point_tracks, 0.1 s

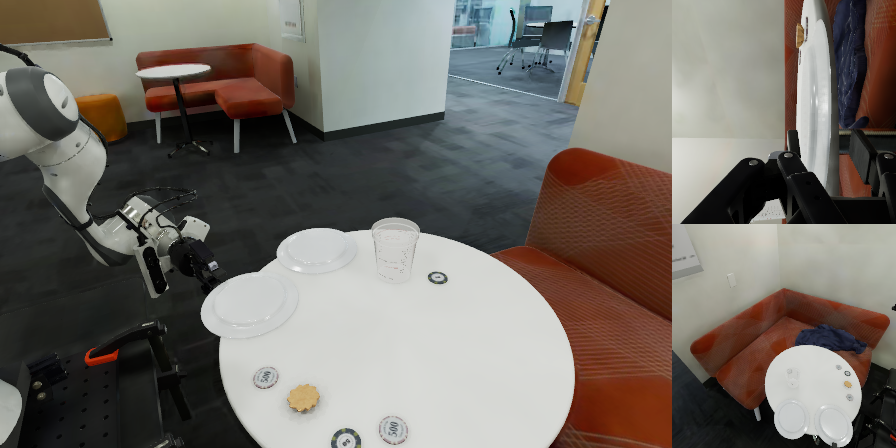R -241 123 807, 71 31 -63, 7 86 50, 42. Camera 509, -5 -86 -51
0: (194.3, 261.6, 0.882)
1: (218.5, 270.7, 0.791)
2: (224.9, 294.0, 0.822)

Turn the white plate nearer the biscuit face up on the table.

0: (199.0, 261.5, 0.880)
1: (224.6, 271.2, 0.790)
2: (230.4, 294.4, 0.821)
